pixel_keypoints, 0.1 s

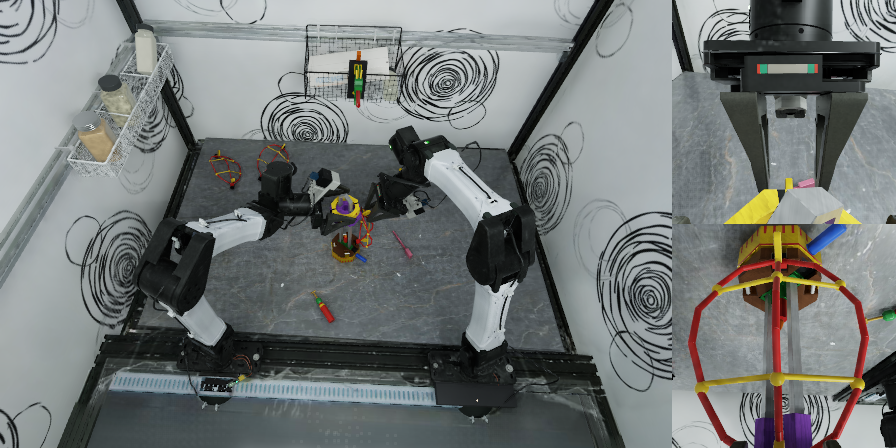R 87 -29 904, -57 50 65, 10 83 -55, 36. L 27 -47 871, 97 -1 23, 14 82 -55, 89. Camera 930, 1 -55 -84

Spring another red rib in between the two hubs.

R577437496542463500546491503 L457472496510503492504447500
